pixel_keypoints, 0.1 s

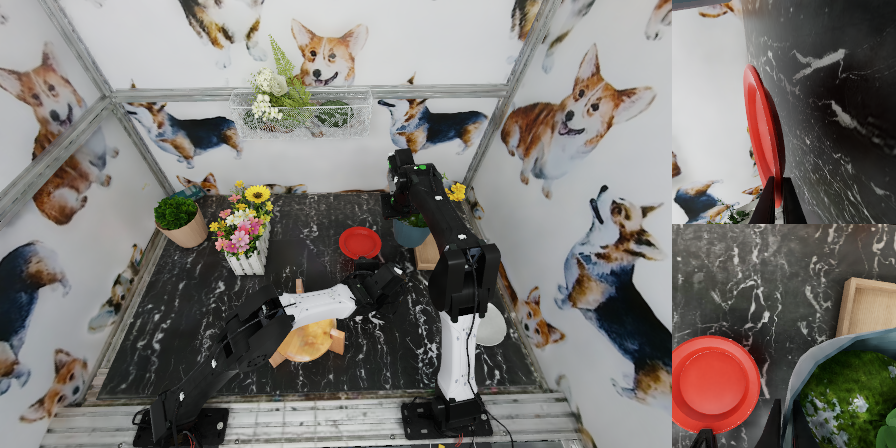R 177 -30 846, -2 31 95, 99 -9 5, 8. L 82 113 857, -4 -42 91, 0 91 42, 6. Camera 794, 0 -64 -77

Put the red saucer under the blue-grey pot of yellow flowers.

R570458483556481487562480487 L533589511529558507530551512
